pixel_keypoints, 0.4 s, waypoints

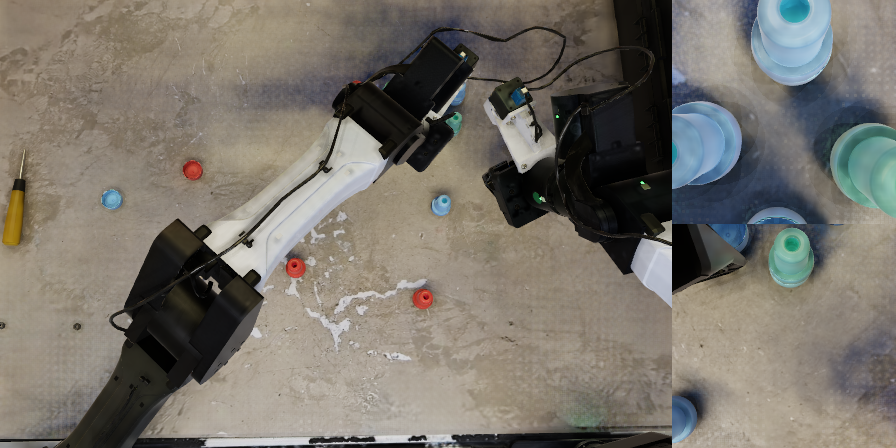R 208 -61 696, -21 -19 96, 89 -45 10, 40. L 112 -132 781, 30 -15 94, 74 66 -13, 40. Camera 752, 1 -21 -98

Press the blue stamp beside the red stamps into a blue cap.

R718458485639455487683420488 L529360391572382405534335407
